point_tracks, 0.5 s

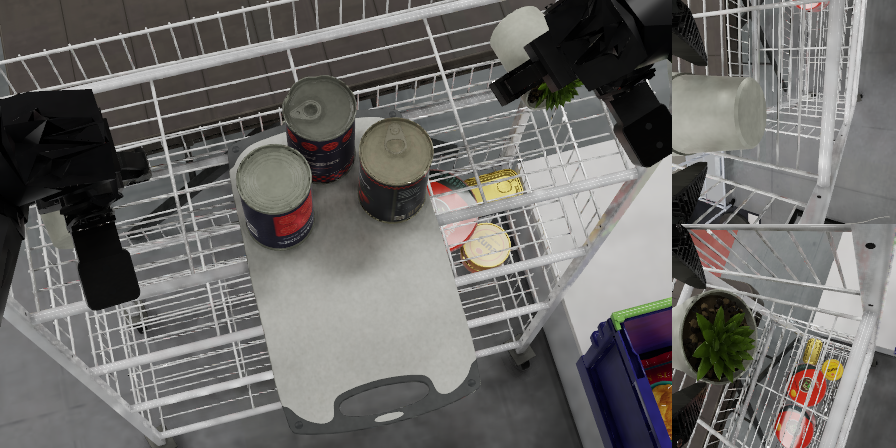R 228 -176 1144, -1 -4 100, -84 54 1, 91. L -279 -31 1099, -27 11 96, -92 27 -29, 91. Camera 1093, 0 -33 -95
0: (569.0, 49.7, 1.024)
1: (586.4, 36.4, 1.144)
2: (500.9, 91.4, 1.145)
10: (74.2, 177.1, 0.984)
11: (18.0, 208.8, 1.083)
12: (122.9, 181.6, 1.115)

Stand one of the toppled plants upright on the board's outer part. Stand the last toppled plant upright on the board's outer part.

0: (563.8, 50.5, 1.036)
1: (581.4, 37.0, 1.156)
2: (496.9, 91.6, 1.157)
10: (73.7, 176.4, 0.996)
11: (17.9, 207.5, 1.094)
12: (121.3, 180.4, 1.126)
